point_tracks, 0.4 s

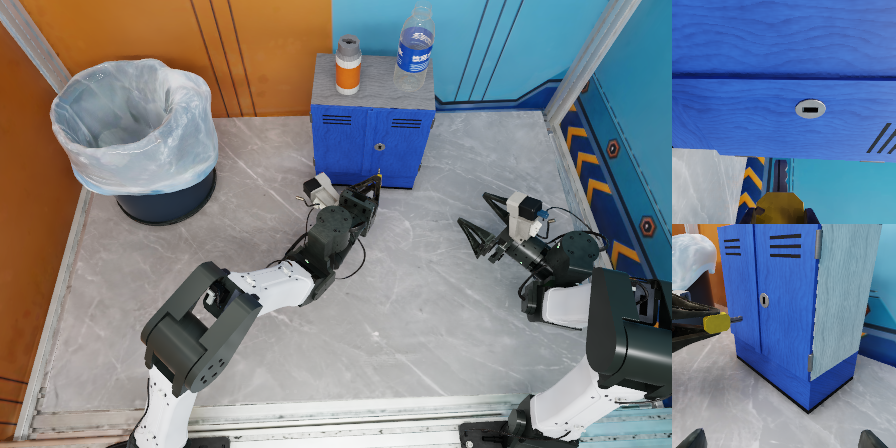R 266 -25 817, -70 -63 33, 71 -62 34, 75. L 76 -77 843, 50 -73 47, 6 -52 -85, 23. Camera 860, 0 -47 -88
0: (529.7, 251.9, 0.777)
1: (460.6, 226.2, 0.801)
2: (490.8, 195.8, 0.833)
10: (344.8, 229.6, 0.786)
11: (376.1, 178.1, 0.825)
12: (373.0, 191.1, 0.861)

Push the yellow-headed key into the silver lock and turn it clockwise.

0: (529.7, 251.9, 0.777)
1: (460.4, 226.4, 0.801)
2: (490.8, 195.7, 0.833)
10: (346.3, 219.9, 0.784)
11: (375.9, 169.9, 0.827)
12: (375.0, 175.9, 0.844)
